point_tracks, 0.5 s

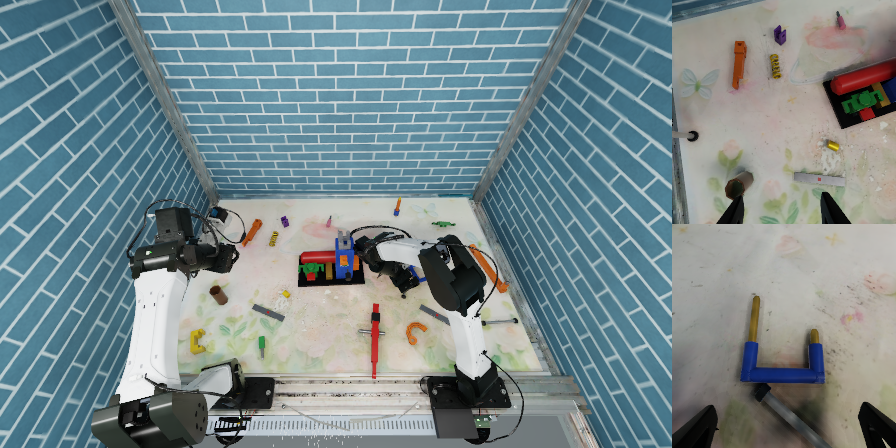R 245 163 928, 67 26 70, 36 70 -61, 94. L -284 78 718, 15 5 99, 97 18 -16, 48. Camera 861, -1 -64 -77
0: (389.5, 266.6, 0.845)
1: (399.9, 259.0, 0.963)
2: (417.6, 286.2, 0.893)
10: (197.6, 256.8, 0.600)
11: (239.3, 256.3, 0.713)
12: (215.7, 251.2, 0.724)

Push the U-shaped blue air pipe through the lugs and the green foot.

0: (394.6, 266.5, 0.869)
1: (404.2, 259.2, 0.988)
2: (421.3, 286.0, 0.918)
10: (197.6, 256.8, 0.600)
11: (239.5, 256.3, 0.713)
12: (215.6, 251.1, 0.724)
